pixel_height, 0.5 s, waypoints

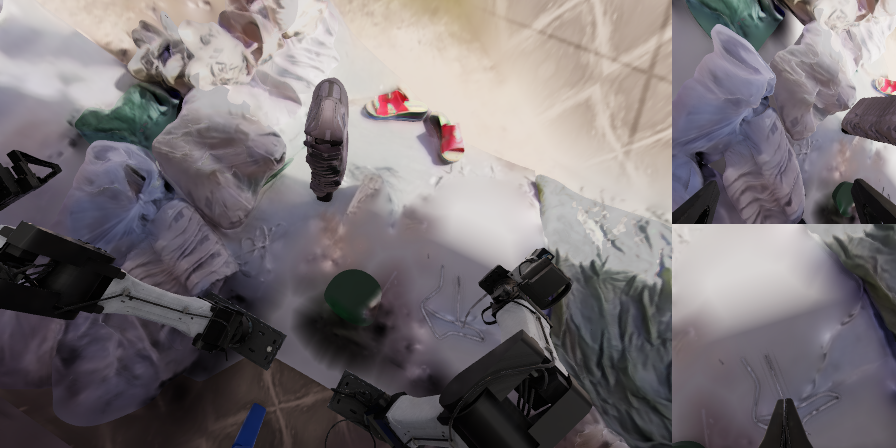R 399 795 129, 34 86 37, 71 3 -70, 2. L -546 542 271, 13 81 58, 89 -35 29, 95. Camera 1034, 0 94 33, 100 0 0

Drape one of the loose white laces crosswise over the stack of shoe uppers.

R491250308514460469498 L035180492500501500500
